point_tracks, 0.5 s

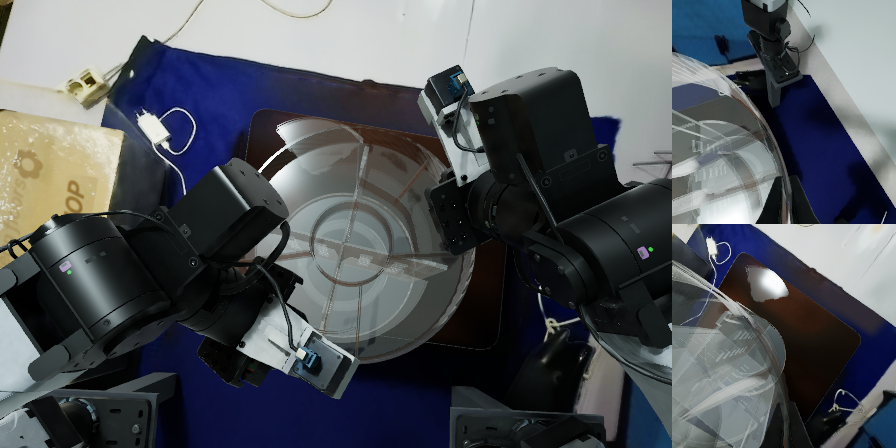R 117 -40 509, -20 -21 96, 90 -43 9, 4. L -26 122 477, 60 50 63, -50 84 -20, 7. Camera 835, 0 -16 -99
0: (513.0, 205.9, 0.394)
1: (439.7, 189.9, 0.508)
2: (460.3, 180.0, 0.510)
10: (216.3, 300.3, 0.402)
11: (302.0, 363.1, 0.474)
12: (316.4, 338.1, 0.480)

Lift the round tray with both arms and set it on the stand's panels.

0: (507.6, 198.9, 0.393)
1: (438.0, 178.6, 0.506)
2: (455.3, 170.4, 0.508)
10: (211.6, 302.1, 0.397)
11: (300.9, 358.9, 0.473)
12: (311.7, 340.4, 0.476)
